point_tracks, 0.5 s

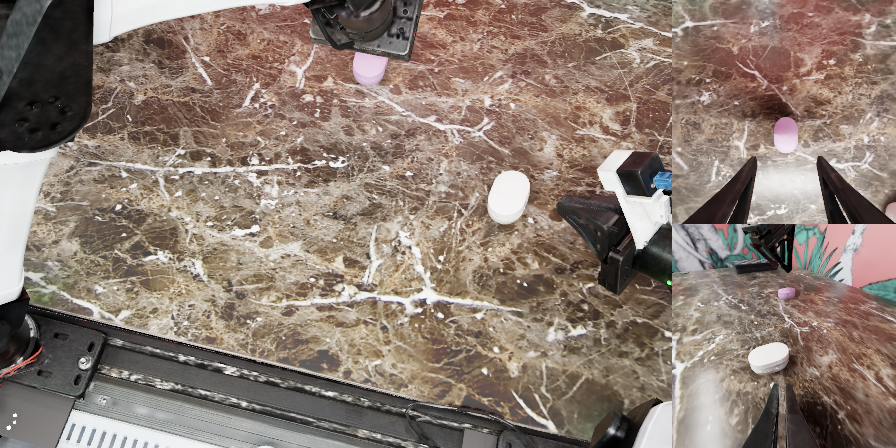R 251 -16 724, -68 -43 60, 69 -66 31, 5. L 38 -217 763, 11 -7 99, 97 21 -10, 61. Camera 700, 0 -42 -91
0: (679.9, 260.1, 0.651)
1: (563.3, 216.4, 0.720)
2: (576.8, 201.3, 0.727)
10: (361.8, 6.0, 0.644)
11: (405.1, 38.7, 0.759)
12: (334.9, 25.5, 0.767)

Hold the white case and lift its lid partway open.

0: (679.4, 260.8, 0.652)
1: (562.6, 217.2, 0.720)
2: (576.3, 201.9, 0.727)
10: (358.7, 22.4, 0.649)
11: (416.9, 57.4, 0.759)
12: (332.5, 30.6, 0.773)
